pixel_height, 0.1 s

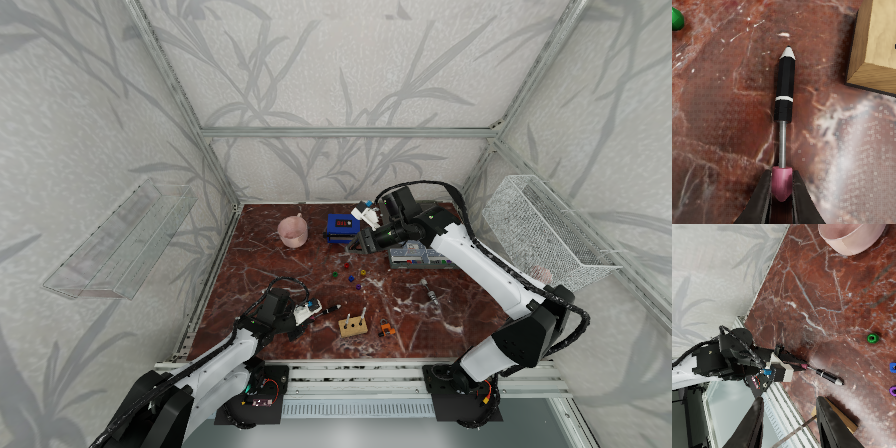R 42 523 336, -80 60 3, 53 68 50, 35. L -96 784 216, 61 74 29, 44 0 -90, 13. Camera 798, -1 77 63, 100 1 0

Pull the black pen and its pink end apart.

R352247283498500503499 L309317044497500501487
